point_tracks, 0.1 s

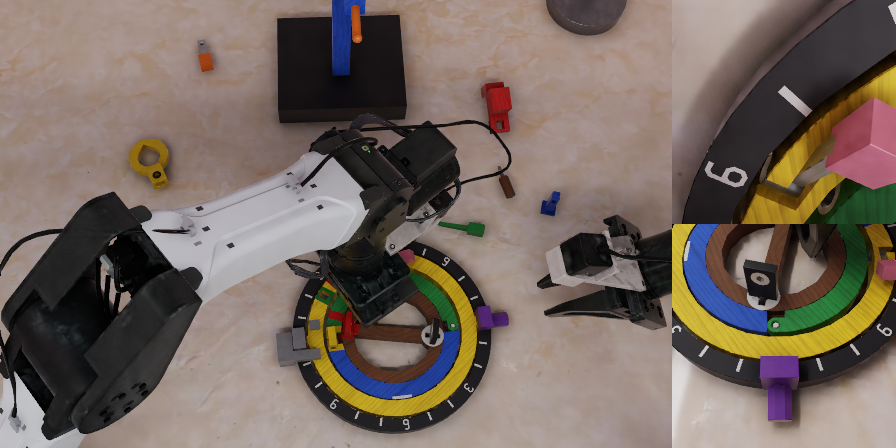R 221 72 807, -77 33 55, -12 -92 38, 28. L 19 58 874, 0 38 93, 57 76 -31, 80. Camera 845, 0 -39 -92
0: (677.5, 259.5, 0.741)
1: (562.6, 318.9, 0.798)
2: (552.0, 273.3, 0.816)
10: (356.0, 237.5, 0.763)
11: (380.7, 314.5, 0.859)
12: (326.7, 242.3, 0.890)

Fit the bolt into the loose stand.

0: (685.8, 246.8, 0.741)
1: (569.7, 301.5, 0.803)
2: (562.3, 262.6, 0.820)
10: (355.7, 237.2, 0.763)
11: (372.6, 303.9, 0.863)
12: (333.8, 252.0, 0.886)
